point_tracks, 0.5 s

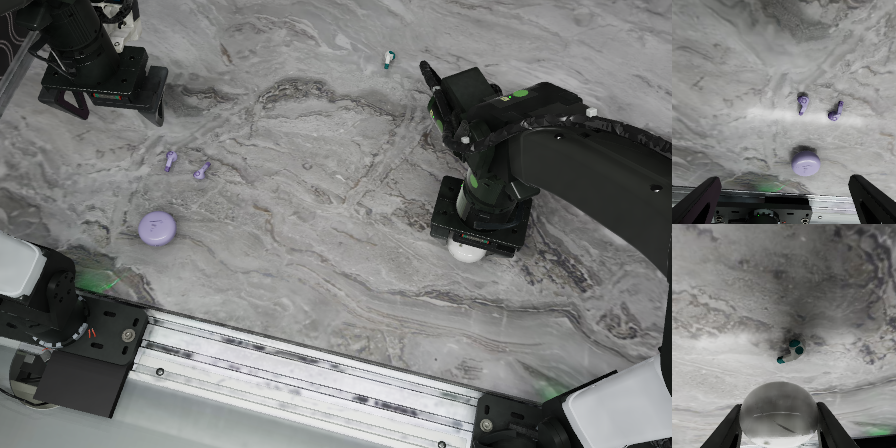R 162 23 714, 3 44 90, 95 26 -16, 49. L -264 -135 712, 0 42 91, 99 11 -5, 89. Camera 723, -1 -41 -91
0: (488.3, 195.5, 0.606)
1: (440.4, 235.5, 0.719)
2: (495.9, 250.6, 0.708)
10: (81.4, 45.4, 0.603)
11: (164.2, 117.9, 0.710)
12: (77.0, 109.2, 0.715)

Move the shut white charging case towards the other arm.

0: (507.1, 252.2, 0.598)
1: (455.7, 284.1, 0.710)
2: (507.1, 293.4, 0.705)
10: (81.4, 45.4, 0.603)
11: (164.5, 118.0, 0.710)
12: (76.8, 109.2, 0.715)
